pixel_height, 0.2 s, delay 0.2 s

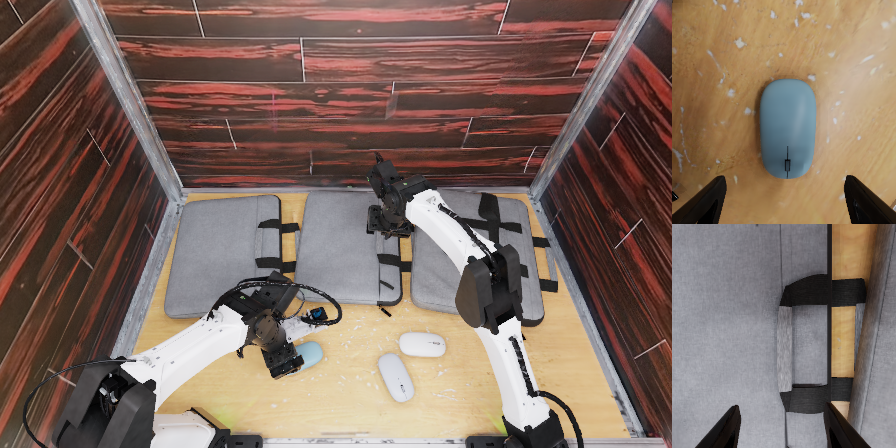R 120 783 613, -6 93 35, 99 9 -7, 61. L -112 830 315, 23 97 9, 41 -1 -91, 83. Camera 905, -1 78 63, 100 1 0

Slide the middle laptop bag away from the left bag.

R383232106500499499495 L290351065500500500499
